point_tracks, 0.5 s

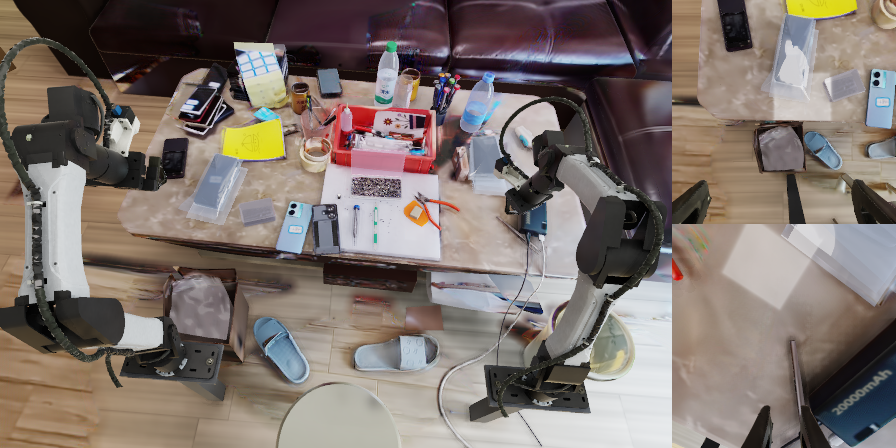R 455 -39 1048, -10 38 92, 88 -40 26, 20. L -386 -91 792, 4 6 100, 100 7 -4, 93. Camera 944, 1 -53 -85
0: (537.8, 187.7, 0.938)
1: (506.1, 212.1, 1.043)
2: (518.1, 205.9, 1.053)
10: (100.9, 164.3, 0.673)
11: (167.0, 179.2, 0.790)
12: (110.5, 175.3, 0.795)

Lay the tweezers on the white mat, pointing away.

0: (543.2, 186.6, 0.947)
1: (509.8, 211.0, 1.051)
2: (520.1, 203.4, 1.064)
10: (100.8, 164.2, 0.673)
11: (167.0, 179.1, 0.790)
12: (110.5, 175.3, 0.795)
